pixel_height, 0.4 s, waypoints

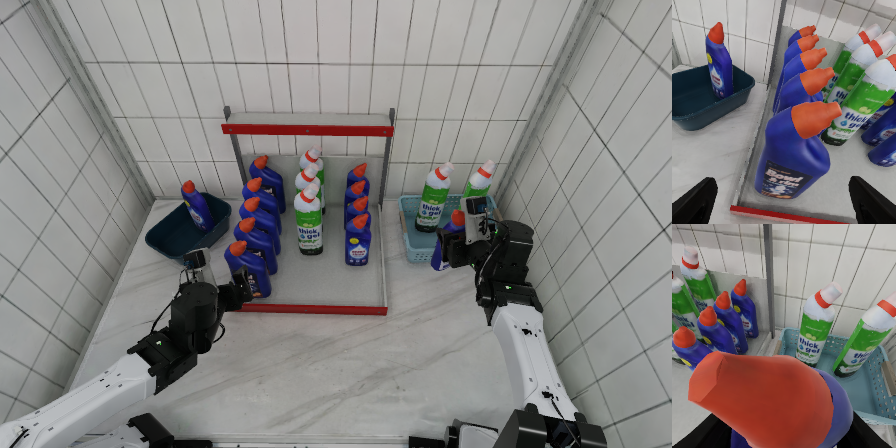R 260 629 517, -22 34 92, 97 -3 24, 65. L -246 687 439, 1 31 95, 97 -23 6, 90. Camera 900, 0 76 65, 100 0 0

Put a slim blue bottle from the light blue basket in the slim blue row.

R443262224495464501460 L204282209500509524496
